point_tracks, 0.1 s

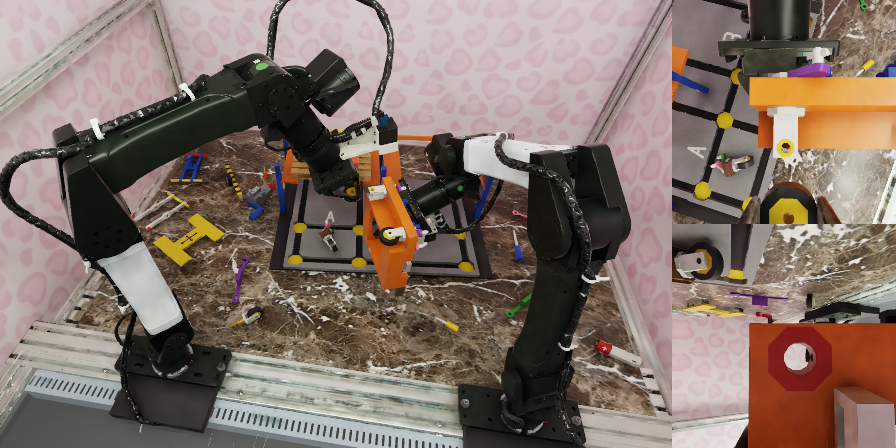R 80 5 796, -85 46 23, 23 74 -64, 31. L 27 -59 694, 49 49 72, 22 73 -65, 31. Camera 746, 0 -67 -74
0: (433.8, 196.6, 0.768)
1: (373.5, 216.9, 0.812)
2: (381.1, 236.4, 0.780)
10: (314.6, 143.8, 0.607)
11: (355.7, 199.5, 0.677)
12: (348.2, 178.9, 0.711)

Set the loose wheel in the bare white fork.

0: (433.8, 196.7, 0.768)
1: (375.8, 222.7, 0.802)
2: (378.8, 230.4, 0.790)
10: (321.2, 145.0, 0.615)
11: (358.0, 194.1, 0.695)
12: (355.1, 186.1, 0.708)
